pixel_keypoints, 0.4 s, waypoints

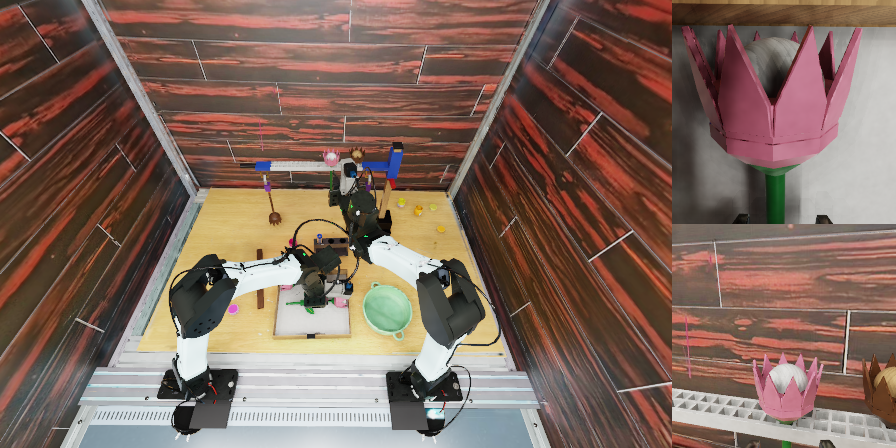R 9 -147 778, -26 -84 47, 96 -19 19, 26. L -46 250 861, 19 62 76, 1 77 -63, 29. Camera 859, 2 -63 -78

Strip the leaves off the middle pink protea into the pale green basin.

R515475500495427499511423501 L477590504487623508487606501
